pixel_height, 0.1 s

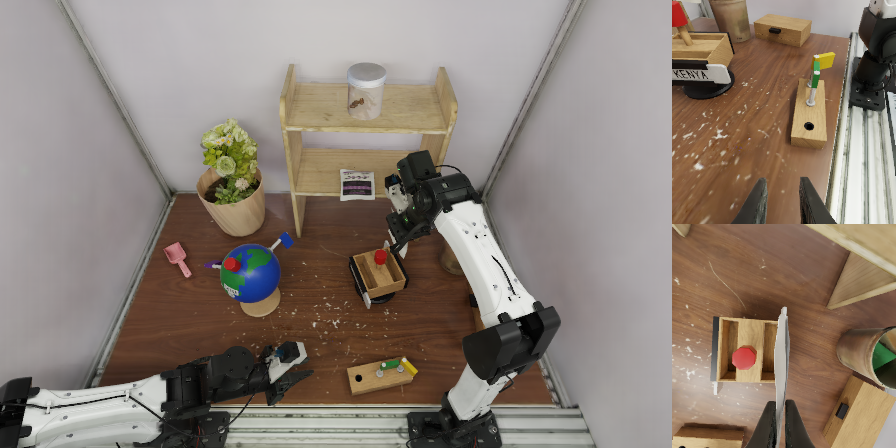R 160 620 491, -5 91 40, 93 -11 36, 5. L -68 763 226, 85 43 31, 34 1 -94, 25. Camera 883, 0 77 64, 100 0 0

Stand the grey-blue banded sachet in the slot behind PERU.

R402241235483507505495 L306367121500500500501
